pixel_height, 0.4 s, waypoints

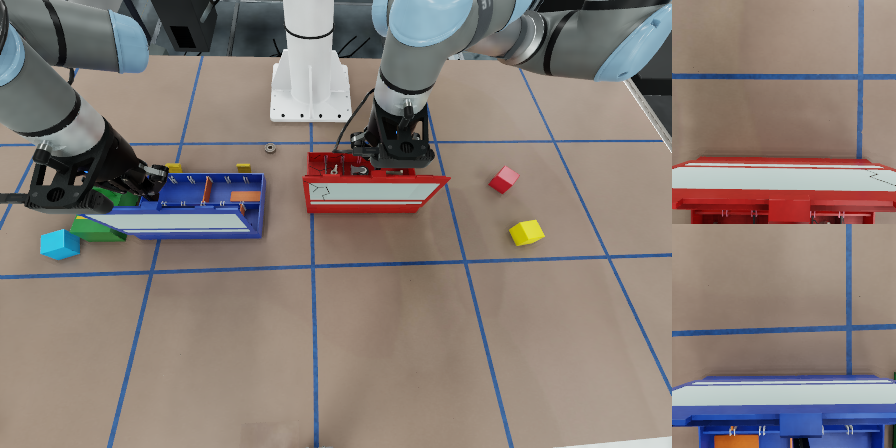R -314 464 263, -1 100 7, -100 -1 -3, 0. L 107 462 346, 0 100 7, -100 0 -3, 0. Camera 704, 4 91 42, 100 -5 0

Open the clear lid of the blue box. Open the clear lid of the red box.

R148212236504500500499 L380179238509500500499
